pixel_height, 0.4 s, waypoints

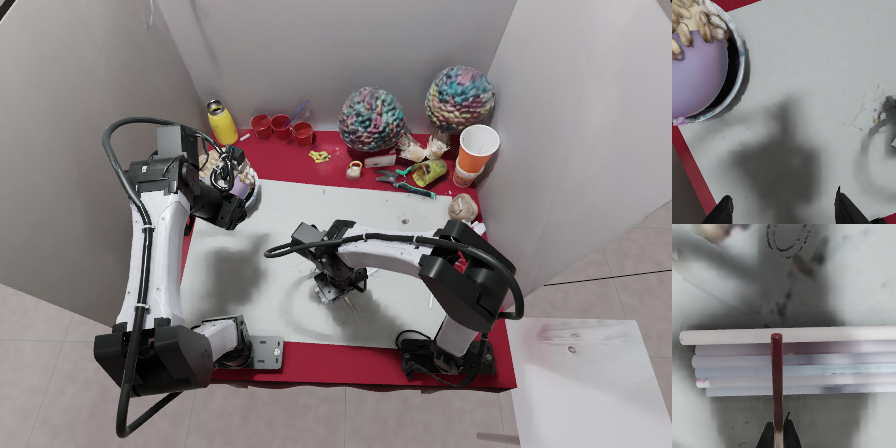R 5 841 266, 3 100 -3, 84 -1 54, 4. L -224 660 378, 17 93 33, 90 -1 -43, 55. Camera 877, -1 89 47, 100 1 0

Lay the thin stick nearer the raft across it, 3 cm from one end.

R338287043502498503496 L230211218500500500501
